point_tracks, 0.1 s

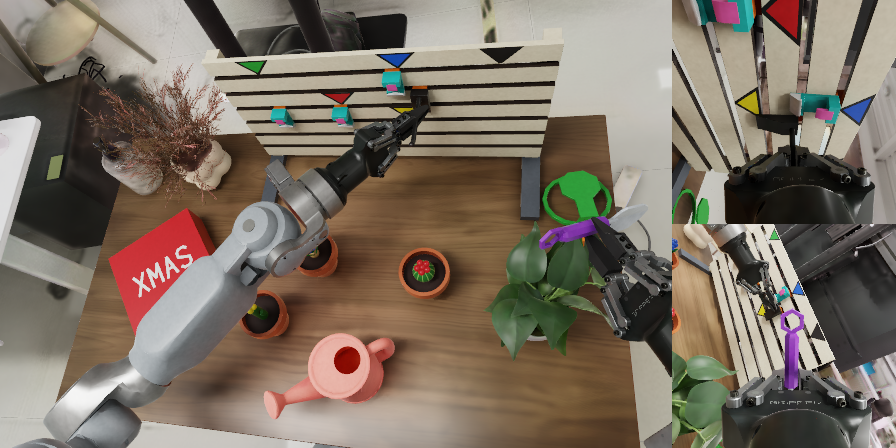R 282 8 547, -24 -71 66, 17 -70 -70, 16. L 128 -168 740, 76 -64 12, -24 -46 -86, 7. Camera 857, -26 -38 -89
0: (666.7, 323.4, 0.468)
1: (584.7, 242.0, 0.560)
2: (602.0, 219.4, 0.535)
10: (361.1, 161.2, 0.726)
11: (421.2, 105.1, 0.729)
12: (422.9, 116.8, 0.752)

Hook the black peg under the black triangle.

0: (666.7, 323.4, 0.468)
1: (588.3, 237.1, 0.554)
2: (597.9, 224.6, 0.540)
10: (358.3, 154.3, 0.711)
11: (420.8, 102.9, 0.725)
12: (422.0, 112.9, 0.741)
